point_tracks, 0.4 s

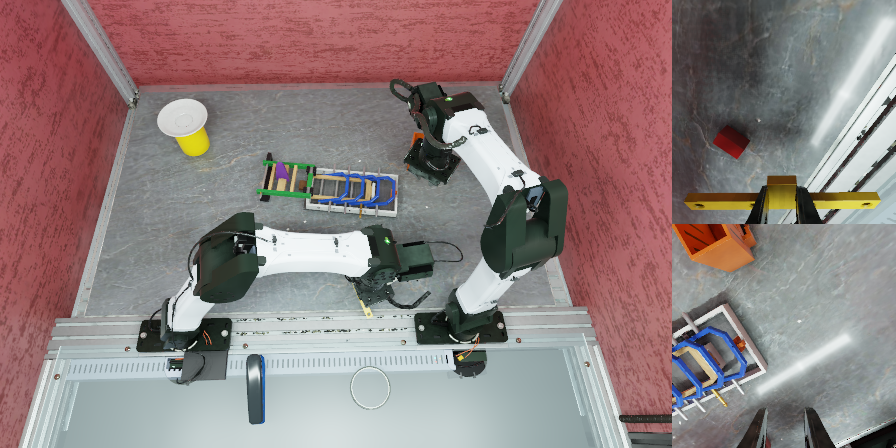R 204 -103 908, 6 35 93, 83 50 -24, 26. L 65 136 886, -4 31 95, 39 88 -27, 17. Camera 917, 0 -46 -89
0: (435.0, 151.1, 0.796)
1: (417.0, 174.1, 0.913)
2: (435.0, 183.7, 0.902)
10: (372.1, 275.0, 0.772)
11: (368.8, 293.0, 0.881)
12: (361.9, 277.6, 0.891)

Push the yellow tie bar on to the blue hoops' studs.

0: (411.0, 139.6, 0.842)
1: (392.5, 164.3, 0.955)
2: (404.2, 169.2, 0.953)
10: (364.4, 272.7, 0.770)
11: (367.9, 277.8, 0.887)
12: (362.9, 270.2, 0.890)
